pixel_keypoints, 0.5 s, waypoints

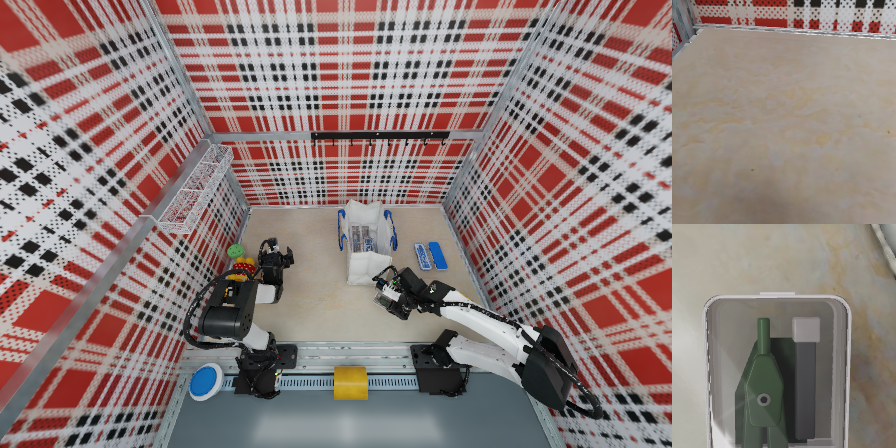R 213 307 804, -28 45 85, 57 -64 52, 49. L -259 117 932, -19 -50 84, 98 -13 15, 91. Camera 895, -1 -64 -77

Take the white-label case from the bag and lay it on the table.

R569621547549637543555618536 L440568500454537500429543500
